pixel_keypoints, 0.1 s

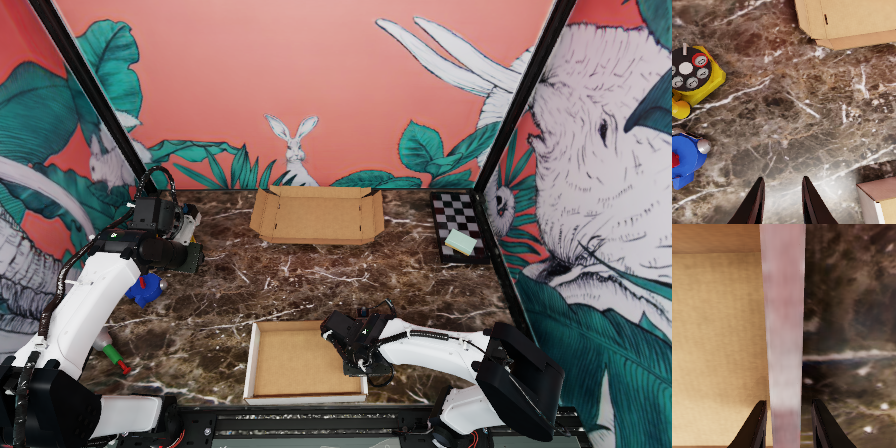R 66 339 817, 1 52 85, 100 -3 1, 30. L -334 82 808, 7 18 98, 99 13 -10, 29. Camera 870, 0 -64 -77

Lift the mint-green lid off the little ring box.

R530694498515708498538707498 L332544499371553499349549500
